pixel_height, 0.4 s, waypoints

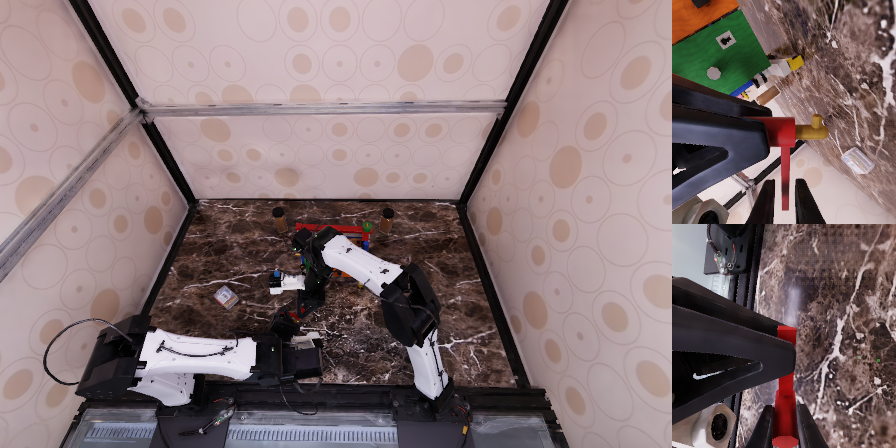R -104 749 320, -41 81 -42, -10 42 90, 14. L -153 740 308, -9 43 90, -49 77 -42, 16. Camera 885, -1 77 64, 100 1 0

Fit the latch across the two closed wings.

R301311136499500500486 L281320154500500500501
